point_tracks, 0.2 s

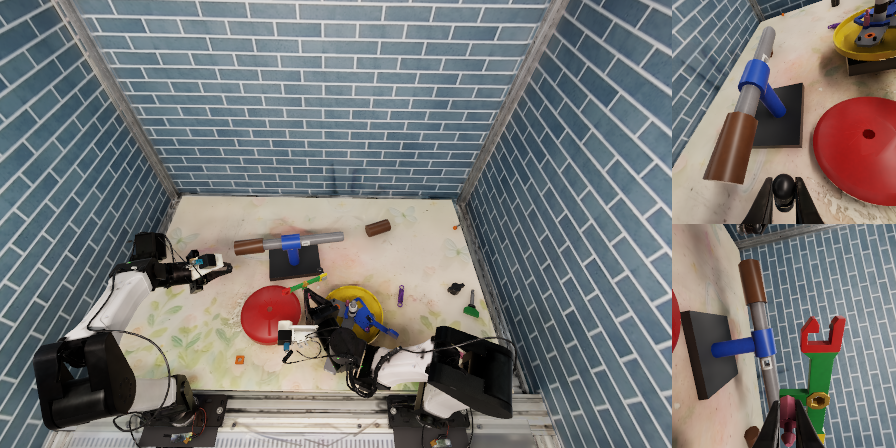R -70 180 763, -50 -68 54, 16 -68 -71, 10. L -299 121 820, 78 -1 63, 24 93 -28, 15. Camera 899, 2 -62 -78
0: (331.7, 336.8, 0.699)
1: (307.7, 298.1, 0.774)
2: (308.8, 292.0, 0.752)
10: (177.0, 273.8, 0.745)
11: (226.8, 274.8, 0.816)
12: (225.0, 262.4, 0.825)

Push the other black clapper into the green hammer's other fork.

0: (331.8, 336.7, 0.699)
1: (307.9, 297.0, 0.770)
2: (308.6, 293.0, 0.756)
10: (182.1, 273.4, 0.712)
11: (230.5, 277.4, 0.793)
12: (230.6, 269.8, 0.798)
